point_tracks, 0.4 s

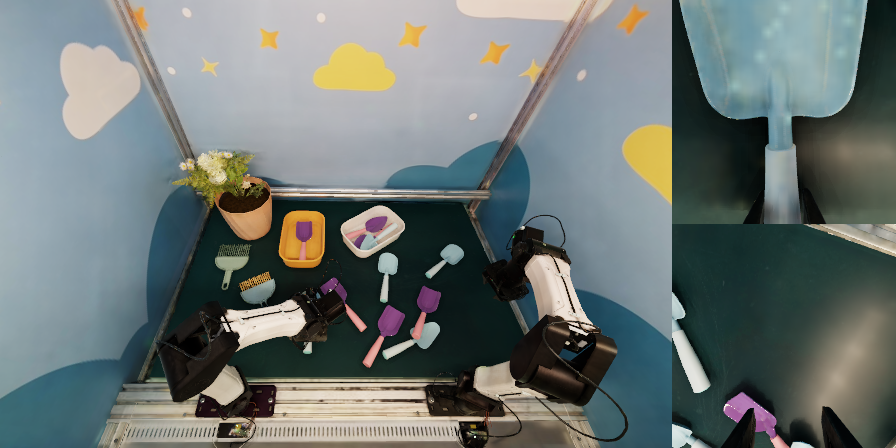R 467 194 811, 4 51 86, 35 80 -49, 44. L -83 331 836, -8 46 88, 100 5 7, 21. Camera 872, 3 -65 -76
0: (513.1, 274.9, 0.707)
1: (485.6, 279.4, 0.826)
2: (499.1, 298.9, 0.795)
10: (308.7, 326.5, 0.730)
11: (315.6, 331.7, 0.837)
12: (302.2, 331.4, 0.834)

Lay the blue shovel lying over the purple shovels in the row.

0: (513.0, 274.9, 0.708)
1: (485.4, 279.4, 0.826)
2: (499.0, 298.9, 0.795)
10: (308.6, 326.5, 0.730)
11: (317.6, 331.7, 0.838)
12: (299.8, 331.2, 0.834)
